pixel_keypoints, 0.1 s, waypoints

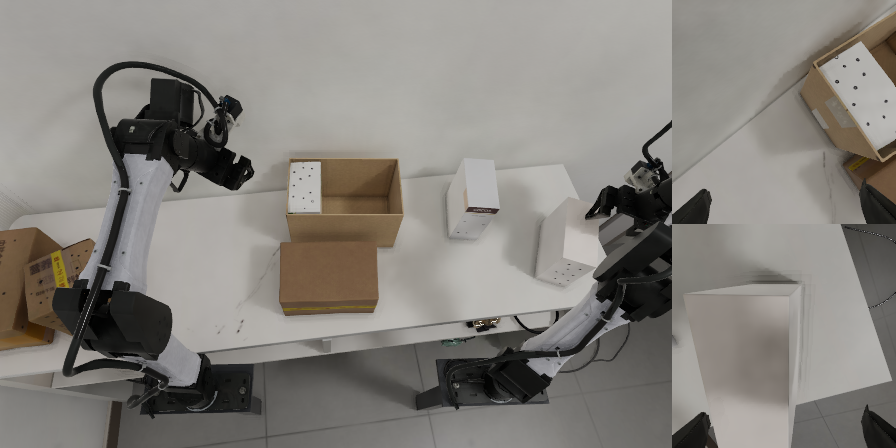R 591 -1 857, -14 36 92, 93 37 -1, 90. L -210 -120 789, 28 -2 96, 85 47 -24, 91. Camera 920, 2 -46 -89

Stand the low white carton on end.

R815452493744478499798505487 L345389465412422462368377469
